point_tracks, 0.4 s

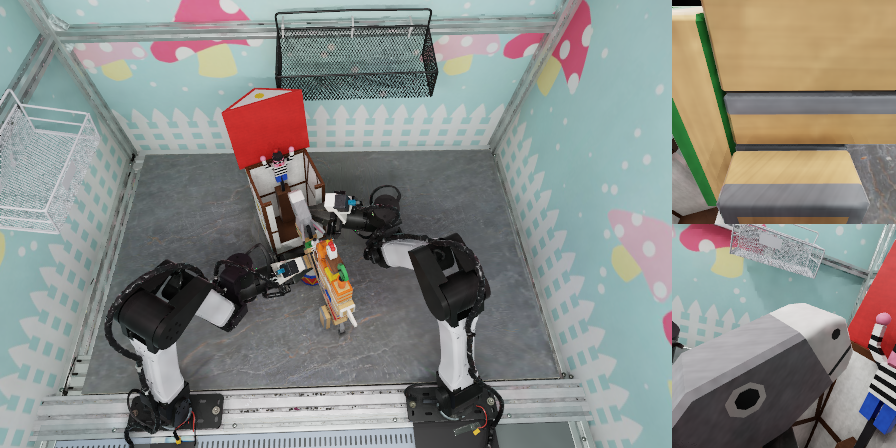R -74 -31 908, -99 -14 -10, 11 -96 24, 0. L -68 91 983, 87 -33 37, 37 93 -6, 30. Camera 986, 2 -51 -86
0: (355.3, 217.7, 0.919)
1: (302.6, 214.4, 0.905)
2: (303.8, 206.0, 0.910)
10: (262.5, 279.7, 0.938)
11: (312.2, 270.7, 0.981)
12: (304.7, 251.8, 0.985)

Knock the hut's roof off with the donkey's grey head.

0: (354.0, 217.3, 0.902)
1: (300.5, 213.2, 0.884)
2: (301.8, 204.5, 0.889)
10: (262.3, 282.4, 0.946)
11: (309.1, 269.2, 0.995)
12: (306.2, 261.7, 0.997)
